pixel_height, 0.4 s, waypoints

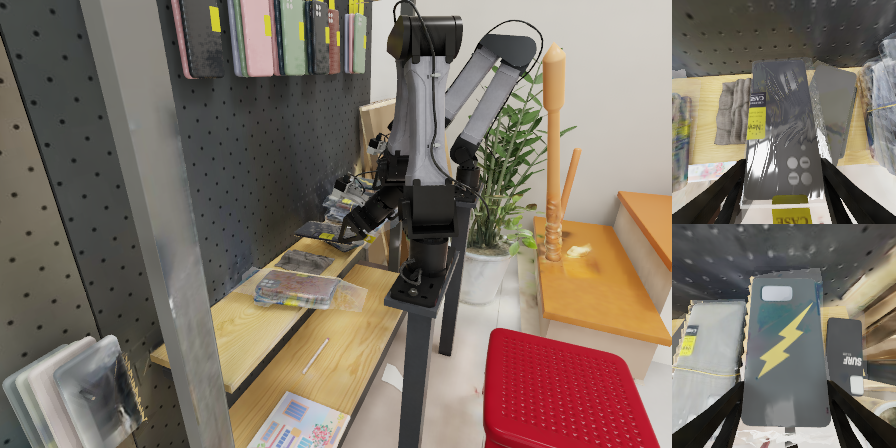R 138 328 1110, -56 76 32, 51 1 86, 82. L 29 374 835, -60 73 34, 49 0 87, 74. Camera 448, -1 39 92, 100 1 0

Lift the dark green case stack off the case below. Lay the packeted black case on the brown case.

R375186127499508505489 L333244083507467504489
